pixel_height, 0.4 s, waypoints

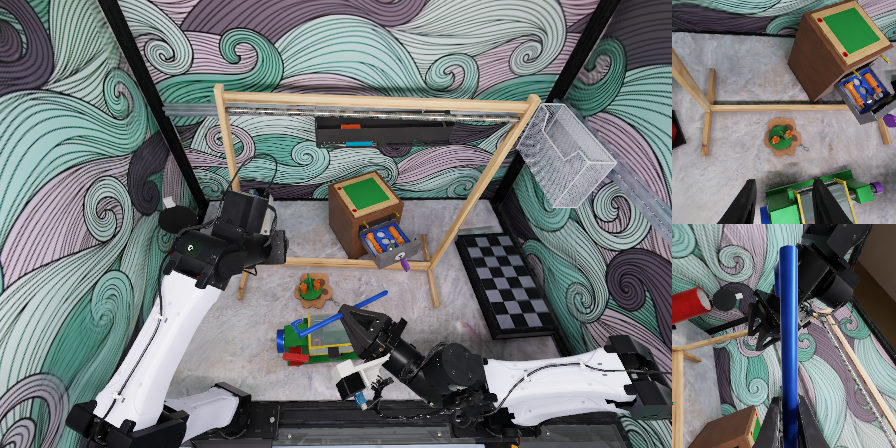R 17 521 238, -78 -24 58, 34 -94 7, 9. L -131 552 412, 20 74 65, 98 -17 -10, 39. Camera 888, 0 76 65, 100 0 0

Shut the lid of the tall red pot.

R349259425489528549491 L213220343512459522501
